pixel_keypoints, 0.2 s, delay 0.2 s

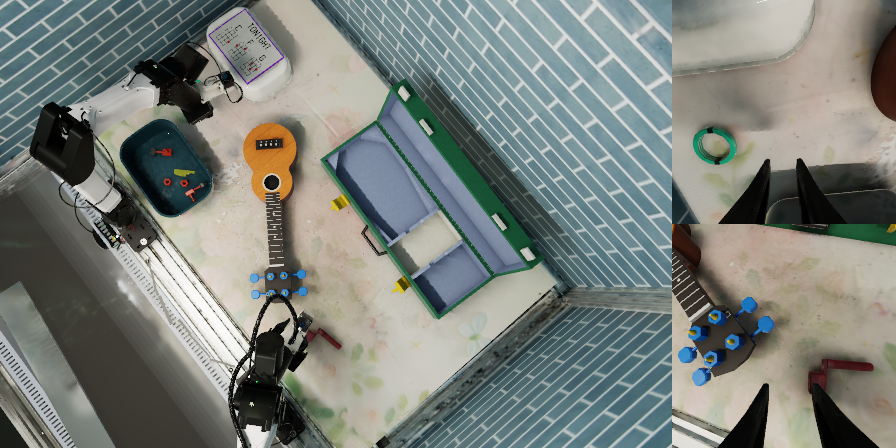R -98 247 1163, 27 -42 87, 82 57 2, 42. L -334 -293 1261, 17 5 98, 50 86 -13, 27. Camera 1269, 0 -13 -99

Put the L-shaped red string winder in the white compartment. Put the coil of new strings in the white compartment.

R449716525460664528478686524 L330292512365315509352292508
